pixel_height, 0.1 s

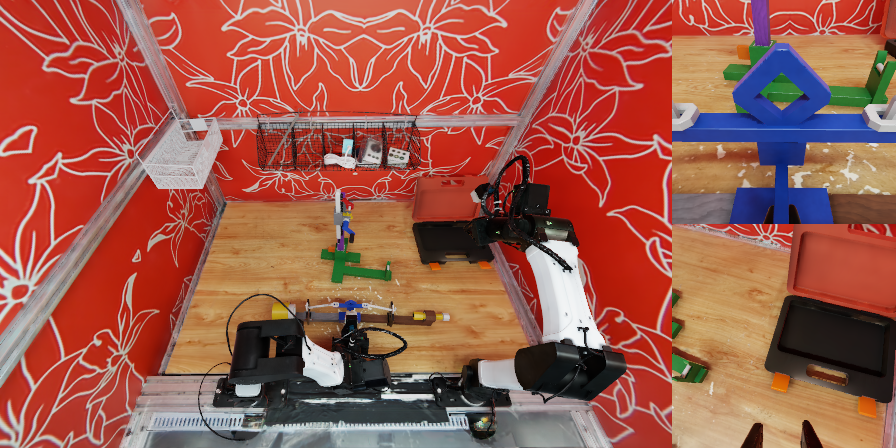R 374 591 490, -19 73 66, 96 0 28, 20. L 33 824 315, 3 26 96, 100 1 -3, 6. Camera 881, -1 76 65, 100 1 0

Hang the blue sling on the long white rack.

R471228291500500500501 L350319067500499500494
